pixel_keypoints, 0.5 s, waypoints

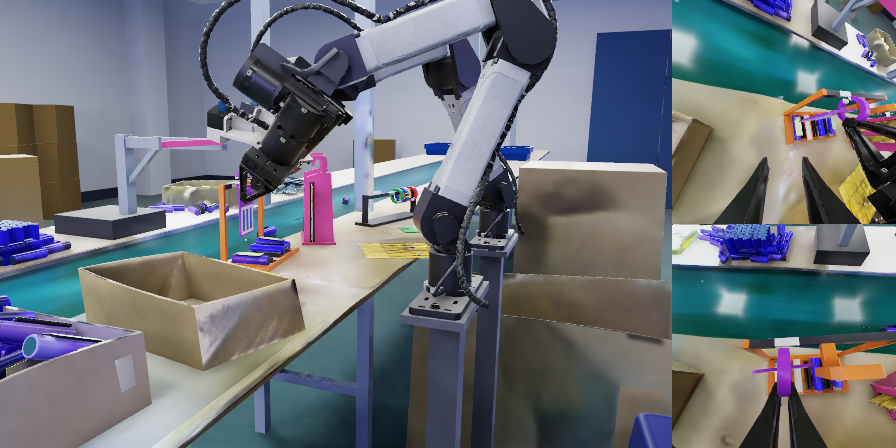R -136 -74 1000, -69 65 32, 30 -14 94, 10. L -130 -52 886, -51 60 61, 32 -52 79, 36. Camera 258, 0 -98 -18

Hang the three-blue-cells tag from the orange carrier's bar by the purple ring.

R464373502416445507422443498 L452370500425437502408464498
